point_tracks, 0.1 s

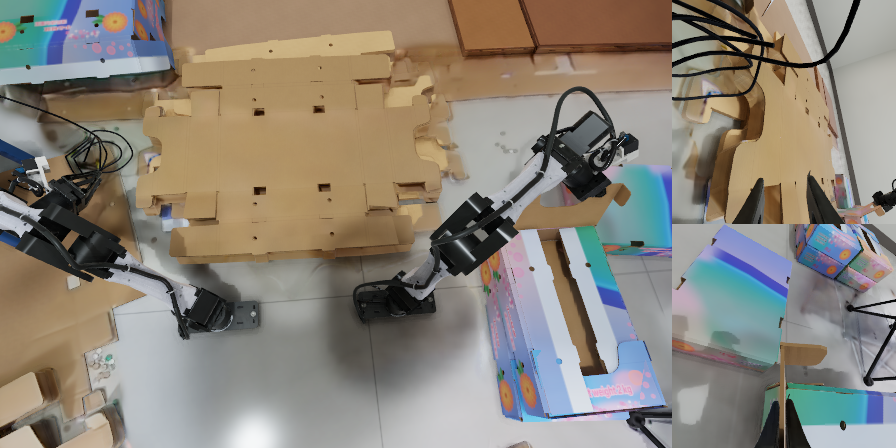R 588 -72 845, 82 36 45, 10 68 -73, 3. L -576 -110 905, 47 -66 58, 49 -34 -80, 28. Camera 1017, 3 -36 -93
0: (570.4, 168.8, 0.791)
1: (596.2, 188.7, 0.853)
2: (602.4, 195.1, 0.837)
10: (49.6, 210.4, 0.836)
11: (95.2, 173.6, 0.886)
12: (95.4, 182.4, 0.925)

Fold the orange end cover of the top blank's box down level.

0: (578.6, 180.3, 0.766)
1: (601.5, 193.9, 0.836)
2: (606.0, 201.1, 0.825)
10: (49.6, 210.3, 0.836)
11: (95.2, 173.4, 0.886)
12: (95.5, 182.5, 0.925)
